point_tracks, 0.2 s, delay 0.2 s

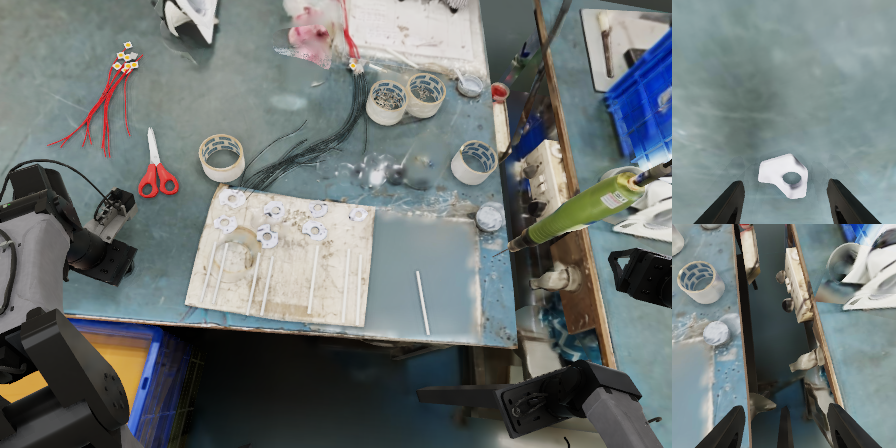R 468 60 628, 6 -29 96, 97 25 2, 60. L -400 70 716, -11 29 95, 94 33 0, 61. Camera 755, 12 -38 -92
0: (697.7, 298.1, 0.513)
1: (611.2, 256.1, 0.627)
2: (660.4, 268.8, 0.628)
10: (77.8, 247.5, 0.602)
11: (133.4, 270.9, 0.716)
12: (90.3, 255.7, 0.716)

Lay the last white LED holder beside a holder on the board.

0: (697.6, 297.9, 0.513)
1: (611.3, 256.1, 0.627)
2: (660.3, 268.8, 0.628)
10: (82.3, 250.3, 0.615)
11: (138.3, 274.8, 0.727)
12: (97.0, 259.7, 0.731)
